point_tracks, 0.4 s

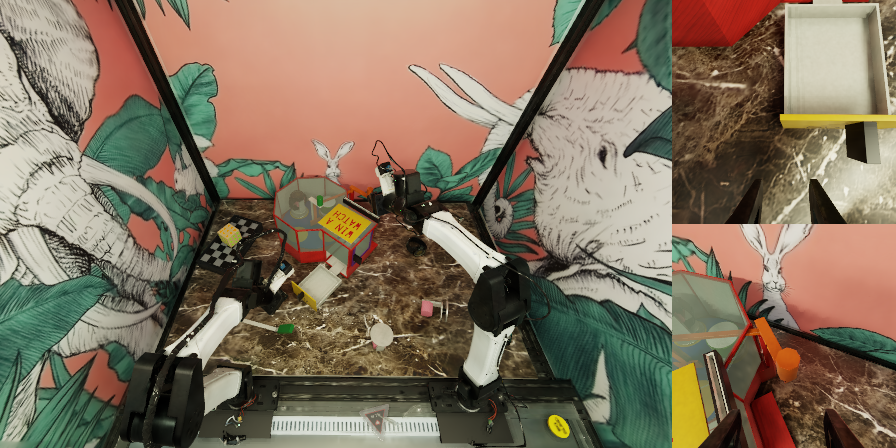R 134 -91 888, -35 -29 89, 92 -29 26, 54. L -174 222 863, 36 19 91, 76 51 -40, 30. Camera 874, 1 -65 -76
0: (397.4, 204.3, 0.781)
1: (367.1, 199.1, 0.878)
2: (387.1, 193.2, 0.898)
10: (257.6, 296.3, 0.753)
11: (286.6, 299.1, 0.853)
12: (275.8, 289.5, 0.873)

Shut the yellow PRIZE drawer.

0: (397.3, 204.3, 0.781)
1: (367.0, 199.1, 0.878)
2: (387.3, 193.1, 0.898)
10: (271.7, 306.4, 0.753)
11: (299.1, 307.4, 0.853)
12: (287.9, 297.8, 0.873)
